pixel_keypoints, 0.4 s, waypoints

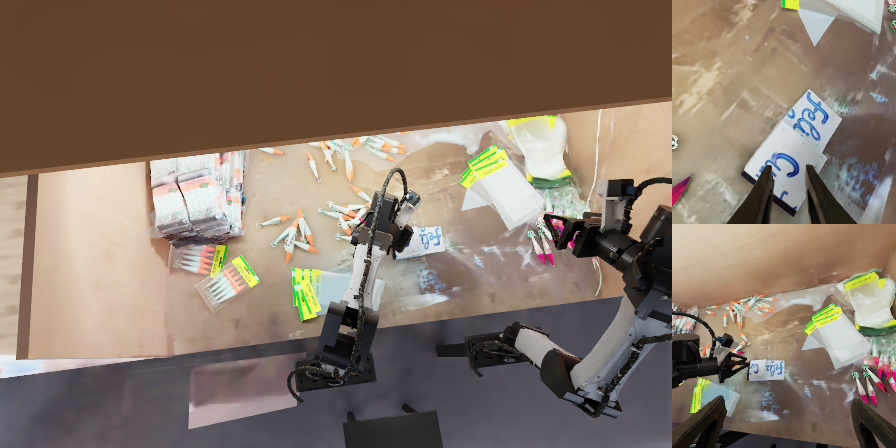R 449 -11 864, -29 -48 83, 95 -4 31, 93. L 183 13 1184, 55 -7 83, 71 56 -43, 26. Camera 1239, 0 -28 -96

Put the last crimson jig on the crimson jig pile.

R782540500707493499755490501 L480486504513506500507479497
